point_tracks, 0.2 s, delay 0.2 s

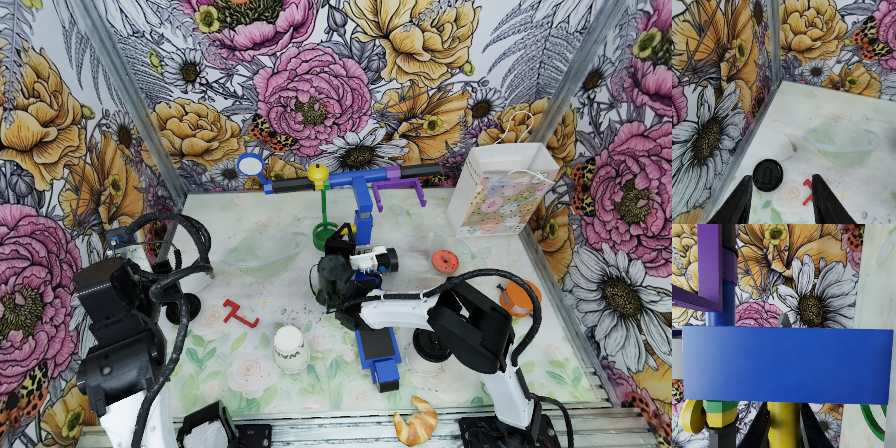R 26 15 837, 21 -76 61, 2 63 77, 19. L -334 79 621, -31 -39 87, 94 -26 22, 44. Camera 860, 0 -64 -77
0: (336.0, 271.6, 0.763)
1: (346.5, 225.3, 0.821)
2: (346.4, 235.2, 0.852)
10: (140.2, 306.5, 0.517)
11: (171.1, 262.3, 0.628)
12: (133.8, 272.3, 0.614)

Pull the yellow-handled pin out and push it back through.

0: (322.3, 274.1, 0.757)
1: (332.0, 228.6, 0.821)
2: (332.3, 235.3, 0.842)
10: (140.0, 306.7, 0.517)
11: (171.0, 262.5, 0.628)
12: (133.8, 272.4, 0.614)
